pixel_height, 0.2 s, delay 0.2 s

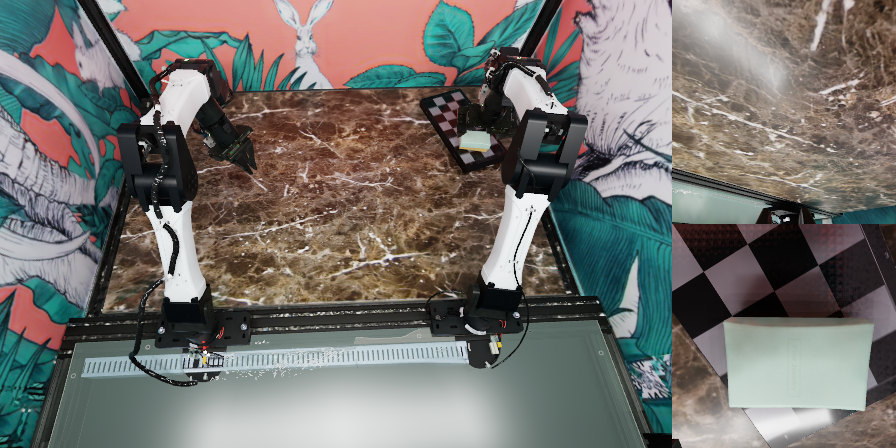R 387 744 664, 8 98 18, 99 -5 -14, 95. L -200 717 530, 42 87 -26, 57 -3 82, 16. Camera 844, 1 88 47, 100 -1 0

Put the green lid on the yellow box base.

R483125131507502496501 L251168127500500500501
